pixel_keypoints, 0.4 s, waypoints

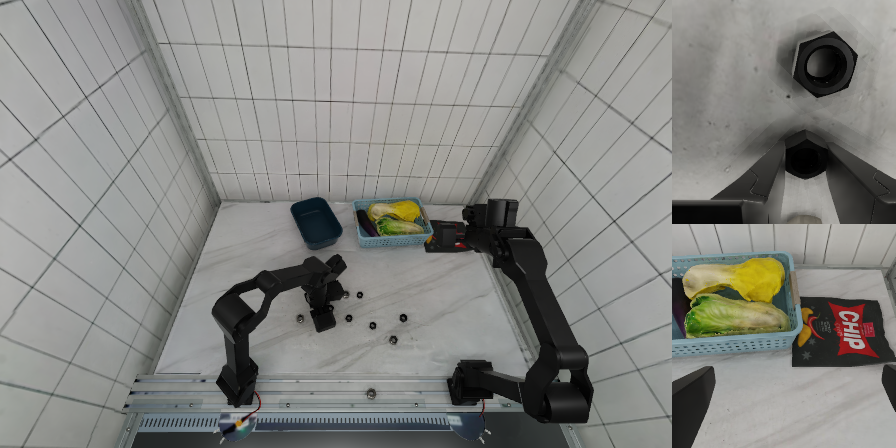R 357 20 774, -2 -16 99, 100 0 2, 86. L -64 288 897, -5 68 73, 36 70 -62, 18. Camera 880, 2 -66 -75

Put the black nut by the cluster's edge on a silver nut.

R647524500 L481601494482632501480624489
